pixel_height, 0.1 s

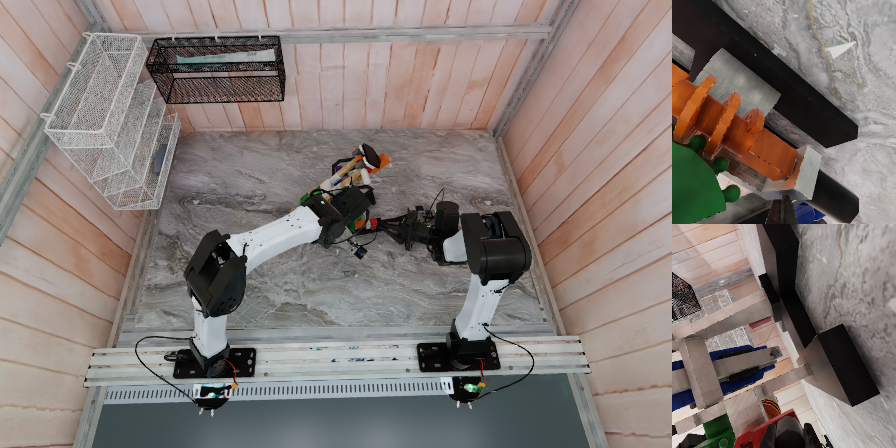R 130 911 508, -89 24 38, 7 91 -41, 15. L -29 857 477, -7 87 50, -65 34 -68, 0. Camera 966, -1 87 49, 100 1 0

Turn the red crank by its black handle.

R385232045497501499495 L328230094495501502500
